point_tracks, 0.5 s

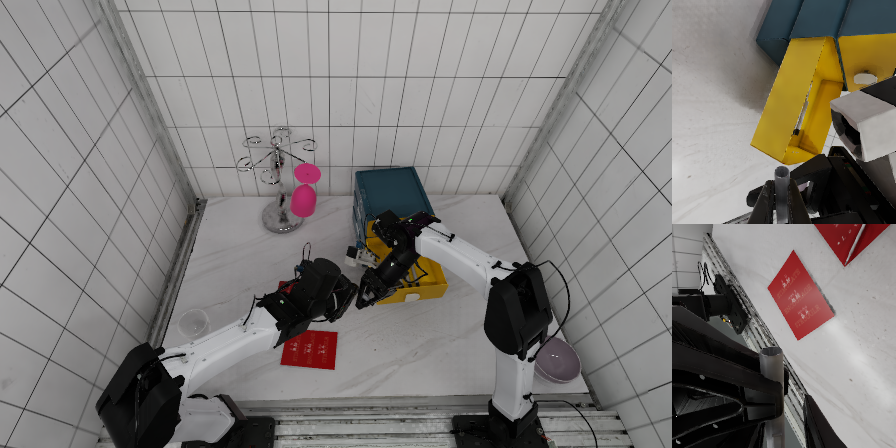R 65 189 809, -58 77 28, 51 7 86, 29. L 41 156 811, 58 -5 81, 43 -83 -35, 9. Camera 906, 1 -64 -77
0: (394.7, 266.3, 0.775)
1: (358.7, 304.3, 0.788)
2: (367.7, 301.6, 0.830)
10: (322.6, 300.3, 0.714)
11: (355.9, 284.3, 0.806)
12: (350.5, 293.4, 0.816)

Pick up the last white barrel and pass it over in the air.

0: (396.2, 265.8, 0.772)
1: (359.4, 303.3, 0.785)
2: (368.7, 300.7, 0.828)
10: (321.1, 303.9, 0.719)
11: (352.3, 290.9, 0.816)
12: (348.4, 297.2, 0.822)
